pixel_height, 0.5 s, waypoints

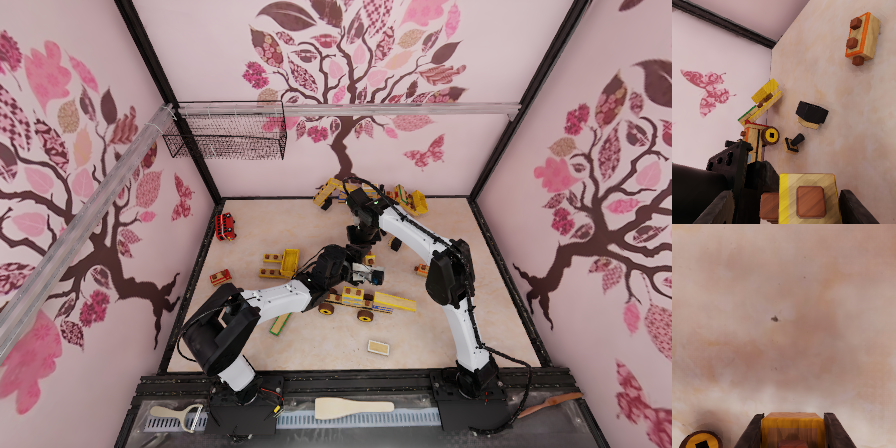R 76 773 545, -16 96 21, 96 11 24, 31. L 97 712 451, 72 34 61, 3 86 -51, 59. Camera 887, 0 77 63, 100 0 0

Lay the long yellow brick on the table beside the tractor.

R361248097499527490486 L346265187490488504501
